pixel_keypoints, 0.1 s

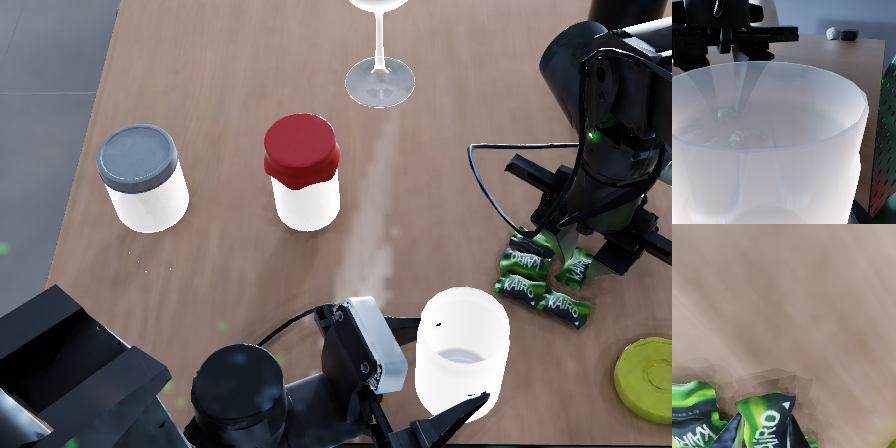R 219 35 799, 5 58 82, 75 51 -41, 21. L 92 112 720, 92 -32 23, 39 74 -55, 71. Camera 705, -5 -58 -81

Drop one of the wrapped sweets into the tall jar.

R777382413727501425763533428 L477789500628746516600671485
